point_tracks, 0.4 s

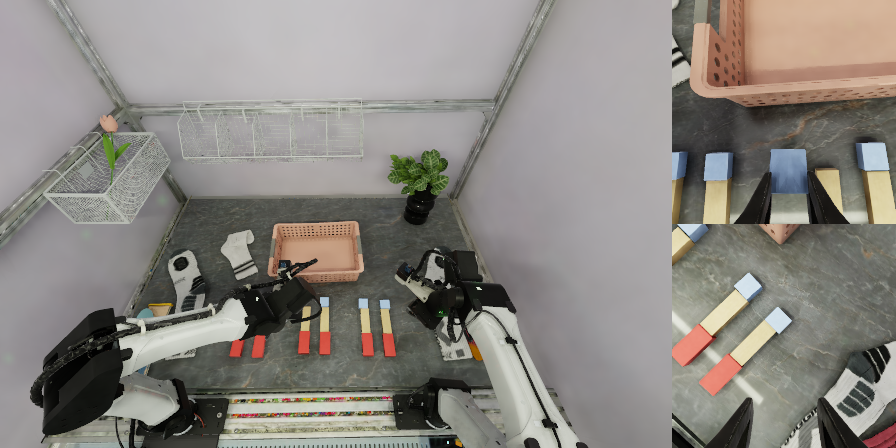R 206 212 680, -28 32 90, 71 -57 42, 48. L -135 210 746, 0 3 100, 100 3 0, 26. Camera 790, 0 -64 -77
0: (445.7, 303.1, 0.571)
1: (407.5, 314.5, 0.666)
2: (422.5, 296.4, 0.694)
10: (279.8, 309.8, 0.626)
11: (296.8, 297.5, 0.746)
12: (280.8, 297.0, 0.746)

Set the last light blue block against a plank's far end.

0: (445.6, 303.0, 0.570)
1: (405.8, 314.4, 0.662)
2: (420.5, 296.3, 0.692)
10: (276.2, 313.5, 0.630)
11: (288.7, 296.5, 0.750)
12: (281.8, 296.7, 0.750)
